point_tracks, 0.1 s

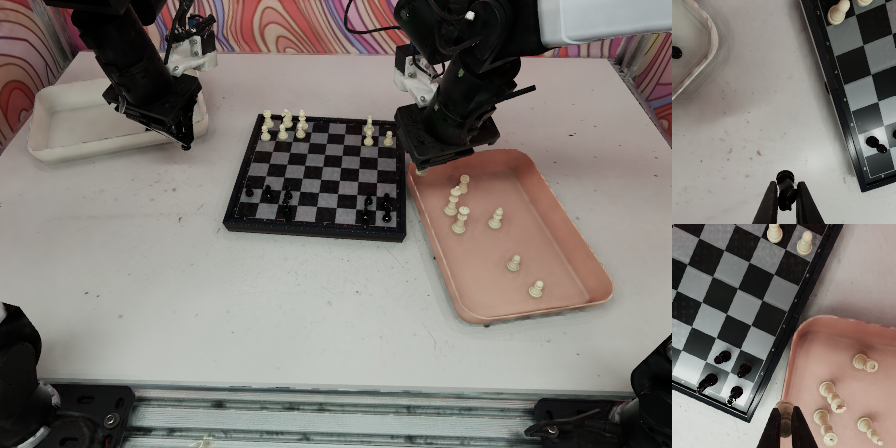R 112 -79 575, -12 34 93, 94 -26 22, 8. L -207 -119 611, 11 47 88, 90 33 -29, 11. Camera 483, 0 -66 -75
0: (459.9, 105.4, 0.463)
1: (414.5, 163.7, 0.572)
2: (434.4, 158.6, 0.578)
10: (136.9, 66.3, 0.506)
11: (190.5, 138.3, 0.606)
12: (172.1, 132.1, 0.615)

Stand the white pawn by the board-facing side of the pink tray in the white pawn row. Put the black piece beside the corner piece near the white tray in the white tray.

0: (409.4, 66.8, 0.497)
1: (374.8, 127.2, 0.606)
2: (390.6, 123.2, 0.612)
10: (91.9, 41.7, 0.530)
11: (145.5, 111.6, 0.636)
12: (127.9, 109.4, 0.639)
